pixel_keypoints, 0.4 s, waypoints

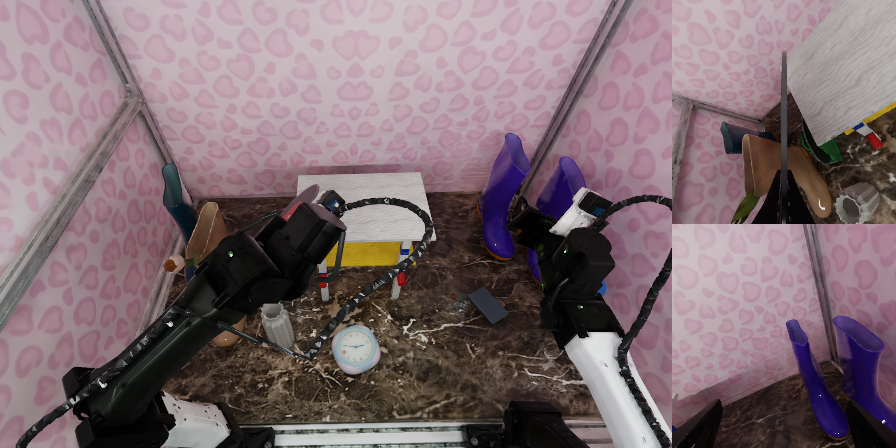R 412 -27 705, 22 -71 67, 92 37 10, 93. L -85 11 637, -11 -33 94, 71 63 31, 3. Camera 892, -2 -64 -77

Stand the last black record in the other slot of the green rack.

R717549500 L391500587419500576410496589
